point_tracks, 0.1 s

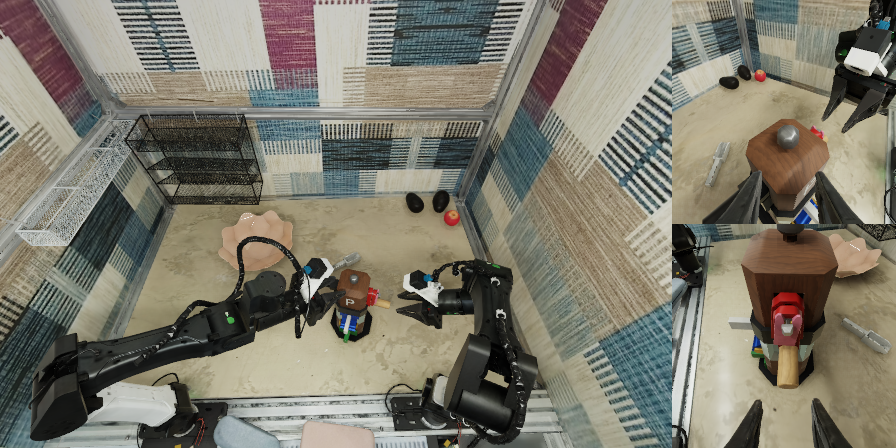R 163 196 764, -84 17 52, 24 -74 63, 35. L -2 144 710, 82 -20 54, 52 65 -55, 38. Camera 893, -1 -64 -77
0: (453.3, 301.7, 0.703)
1: (401.5, 314.2, 0.747)
2: (403.8, 293.9, 0.782)
10: (287.4, 305.2, 0.646)
11: (341.8, 297.3, 0.694)
12: (328.6, 277.9, 0.726)

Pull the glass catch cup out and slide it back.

0: (453.2, 301.8, 0.703)
1: (401.4, 314.4, 0.747)
2: (403.7, 293.8, 0.782)
10: (288.0, 304.6, 0.645)
11: (342.6, 296.2, 0.692)
12: (329.5, 276.8, 0.724)
